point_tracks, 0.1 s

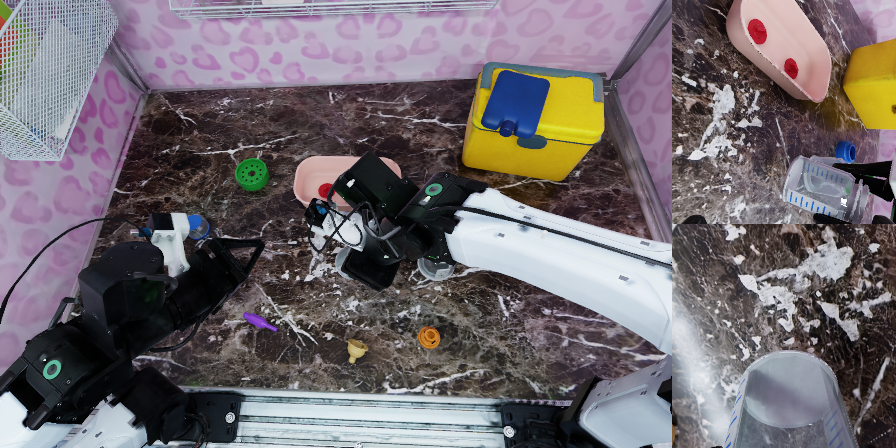R 41 53 619, -27 28 92, 43 -82 37, 56. L -130 52 564, 54 -37 76, 54 -54 -65, 71. Camera 699, -8 -46 -88
0: (392.7, 239.3, 0.508)
1: (352.2, 278.6, 0.605)
2: (371.5, 237.7, 0.633)
10: (174.9, 303.2, 0.473)
11: (258.5, 243.8, 0.534)
12: (234.2, 274.1, 0.593)

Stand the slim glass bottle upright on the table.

0: (380.4, 247.2, 0.519)
1: (364.8, 282.1, 0.622)
2: (374.8, 264.5, 0.635)
10: (174.7, 303.6, 0.479)
11: (253.6, 243.8, 0.549)
12: (228.3, 277.1, 0.603)
